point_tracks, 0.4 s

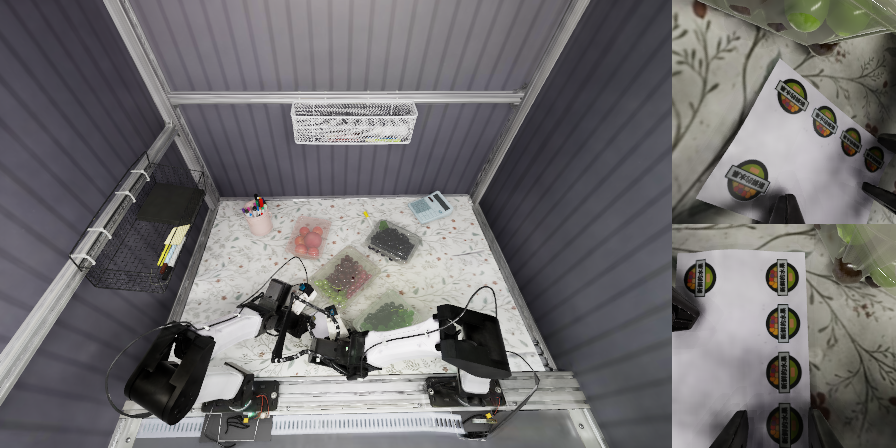R 1 347 832, -20 11 97, 93 -29 22, 35. L -77 317 858, 64 39 66, 69 8 -72, 0. Camera 879, 0 -64 -77
0: (345.5, 352.2, 0.715)
1: (327.9, 341.9, 0.826)
2: (344.9, 335.1, 0.838)
10: (282.1, 319.2, 0.778)
11: (313.6, 326.6, 0.851)
12: (309.5, 324.4, 0.865)

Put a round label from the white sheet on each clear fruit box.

0: (345.9, 352.0, 0.713)
1: (331.9, 340.5, 0.826)
2: (341.5, 336.6, 0.833)
10: (281.5, 320.7, 0.779)
11: (312.5, 328.5, 0.852)
12: (308.4, 326.3, 0.866)
